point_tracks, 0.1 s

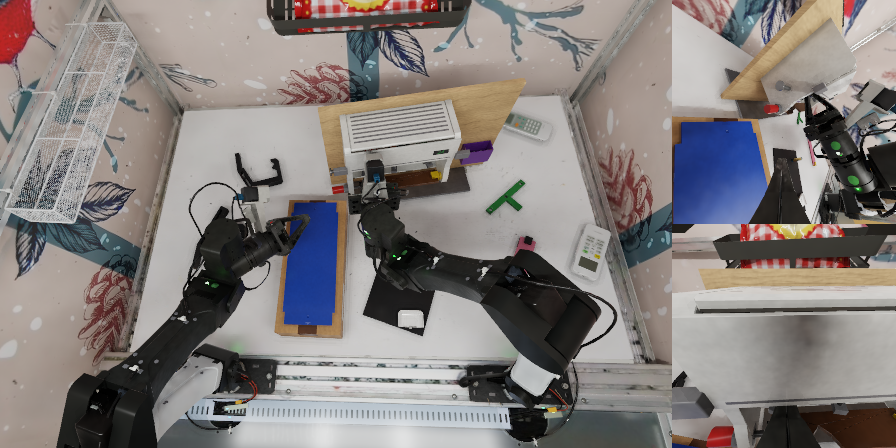R 69 -116 766, -8 -88 46, 99 -10 -2, 0. L -66 -9 756, 75 -50 43, 48 -4 -88, 0. Camera 853, -8 -39 -92
0: (376.3, 219.1, 0.711)
1: (364.3, 169.4, 0.766)
2: (373.8, 168.4, 0.766)
10: (255.2, 250.3, 0.704)
11: (306.2, 219.5, 0.747)
12: (302.3, 220.0, 0.765)

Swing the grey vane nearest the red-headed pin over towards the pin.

0: (369.2, 221.4, 0.717)
1: (356.4, 173.4, 0.776)
2: (365.7, 172.2, 0.776)
10: (256.5, 250.2, 0.704)
11: (306.3, 217.1, 0.745)
12: (303.7, 219.4, 0.763)
